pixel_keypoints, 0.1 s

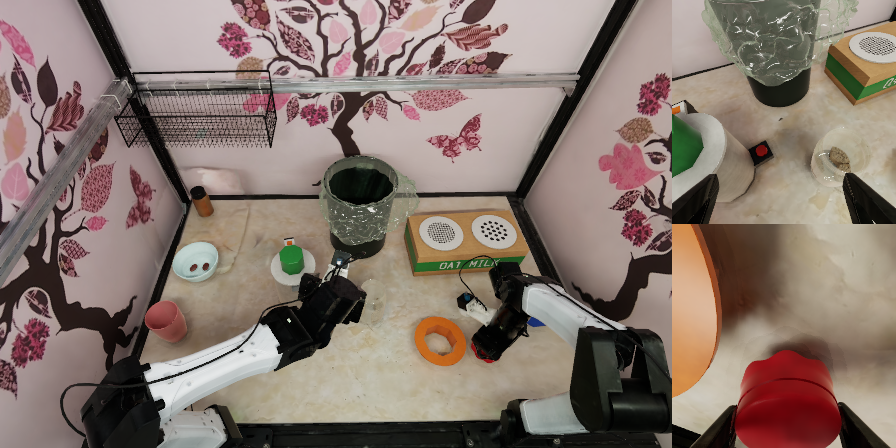R 377 296 872, 0 68 73, 78 -46 43, 67. L 3 134 802, 21 -31 93, 95 29 -12, 91. Camera 905, -1 -65 -76

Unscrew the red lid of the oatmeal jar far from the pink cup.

R669651511647691524659674502 L474609481514594482469565492
